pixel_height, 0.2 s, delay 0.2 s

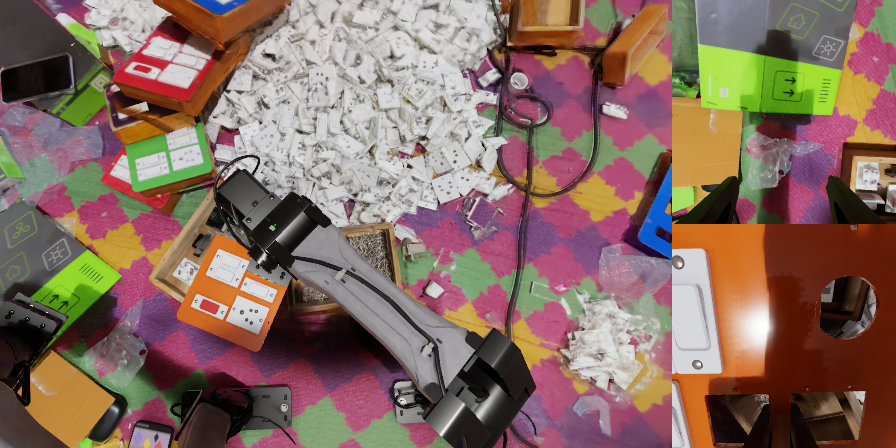R -100 634 111, -22 97 5, 38 4 93, 13. L -440 568 -16, -36 91 19, 47 0 88, 65. Camera 769, 0 97 25, 100 0 0

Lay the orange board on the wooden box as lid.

R251243126503511496487 L034333202500500500499
